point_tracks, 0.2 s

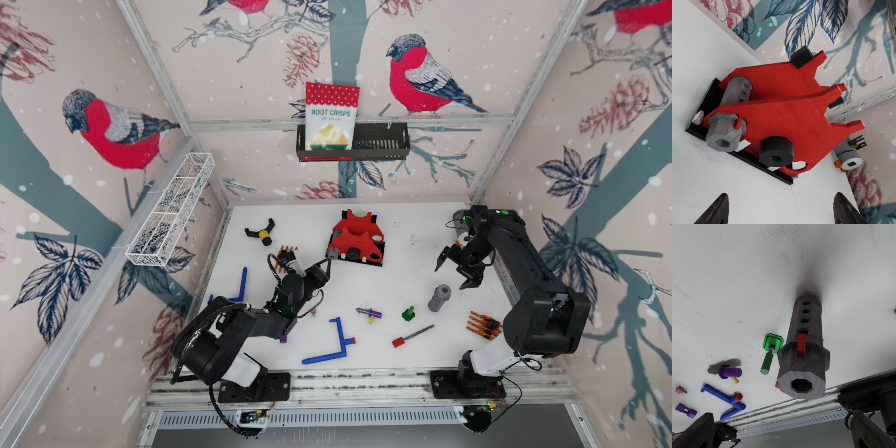R 344 160 788, -25 68 69, 76 57 -29, 80. L -46 135 873, 46 -54 71, 59 -42 -69, 60. Camera 897, -2 -64 -77
0: (473.9, 252.9, 0.706)
1: (435.1, 266.8, 0.803)
2: (464.6, 287.7, 0.773)
10: (302.8, 290.0, 0.788)
11: (329.1, 260.5, 0.845)
12: (316.0, 267.8, 0.901)

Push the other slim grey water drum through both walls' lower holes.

0: (471.1, 254.2, 0.712)
1: (434.6, 271.1, 0.805)
2: (466.1, 288.0, 0.780)
10: (302.8, 290.0, 0.788)
11: (329.1, 260.4, 0.845)
12: (315.9, 267.8, 0.901)
